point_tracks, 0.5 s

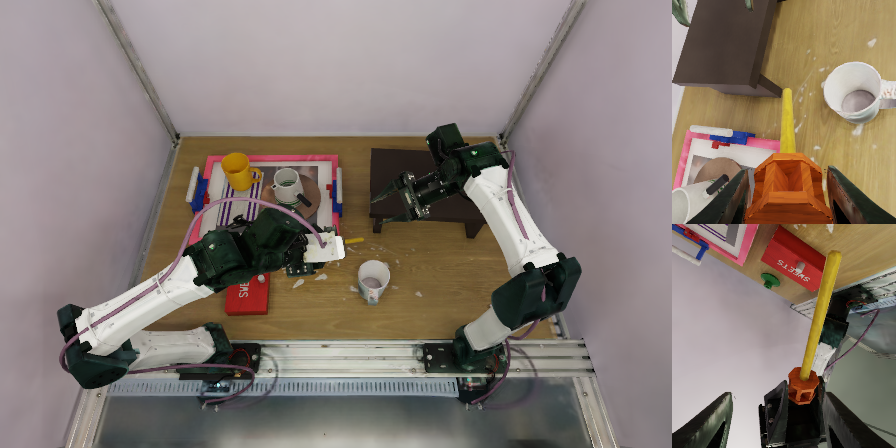R 96 -28 780, -83 37 42, 36 93 -10, 40. L -24 43 751, 61 -6 79, 17 98 -5, 33. Camera 950, 0 -51 -86
0: (433.3, 188.0, 0.730)
1: (375.5, 197.9, 0.783)
2: (385.9, 223.8, 0.777)
10: (282.3, 251.7, 0.656)
11: (326.6, 257.3, 0.749)
12: (322.4, 232.0, 0.752)

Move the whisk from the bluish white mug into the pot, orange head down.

0: (433.3, 188.0, 0.730)
1: (375.5, 198.0, 0.783)
2: (385.9, 223.7, 0.777)
10: (272.9, 248.7, 0.643)
11: (320.9, 239.8, 0.731)
12: (319.1, 230.1, 0.730)
